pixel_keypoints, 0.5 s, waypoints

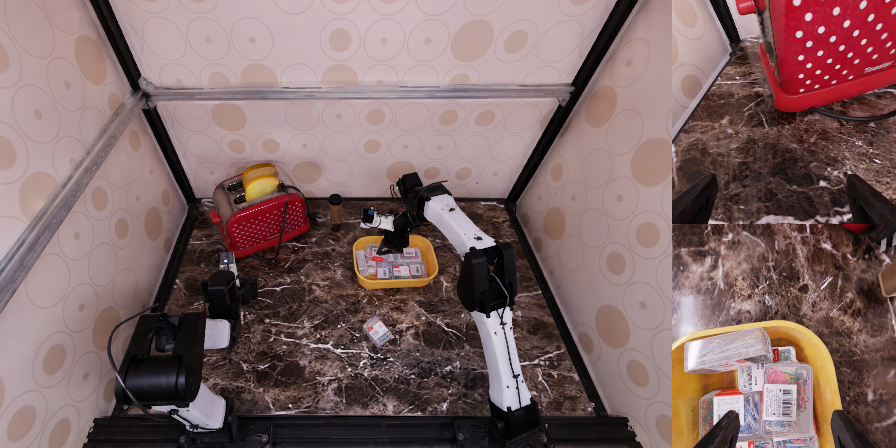R 131 53 997, -51 50 71, 10 -78 62, 63. L -291 151 945, -23 -35 91, 97 -5 23, 94. Camera 895, 0 -65 -76

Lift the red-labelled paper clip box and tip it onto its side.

R572504523545550518545520514 L394616500
